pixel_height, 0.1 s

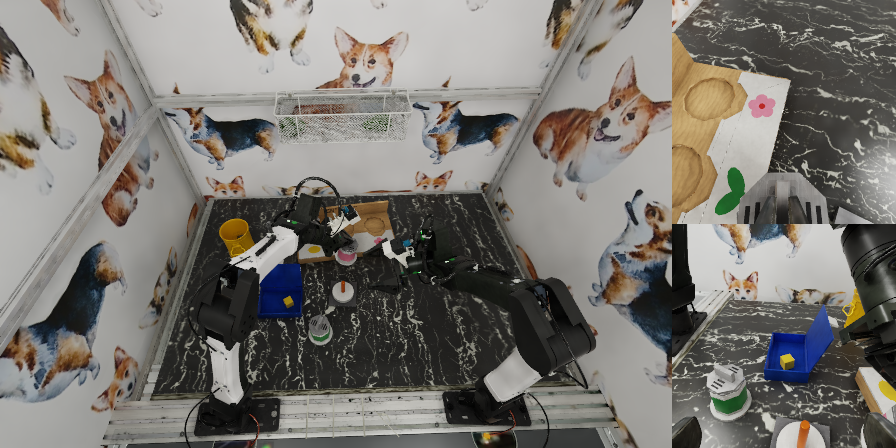R 79 691 417, -98 16 -9, -10 -7 99, 90. L 29 729 542, 74 61 28, 35 0 -94, 8. Camera 878, -1 77 64, 100 1 0

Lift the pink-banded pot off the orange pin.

R370272172493505494501 L362214169505460491492
